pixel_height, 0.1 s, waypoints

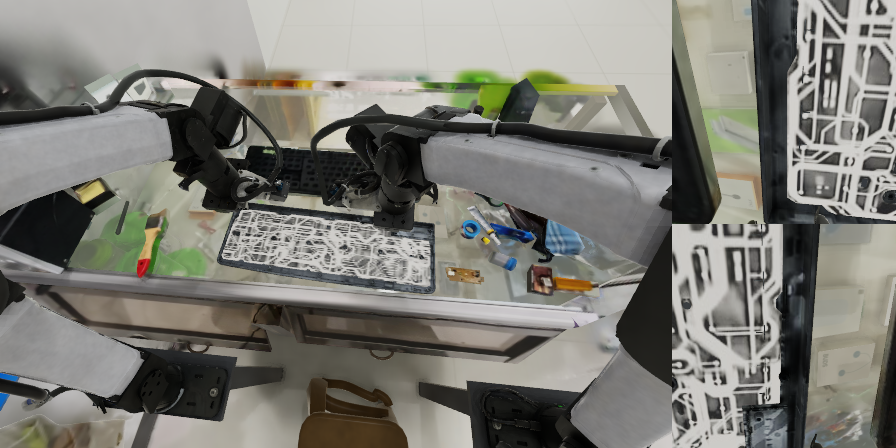R 81 485 263, 1 99 16, 15 -16 97, 23. L -216 488 312, 3 99 17, -13 17 -98, 21. Camera 550, -4 89 46, 100 5 0

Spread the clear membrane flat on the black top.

R390226043498500499499 L249208041495500501499
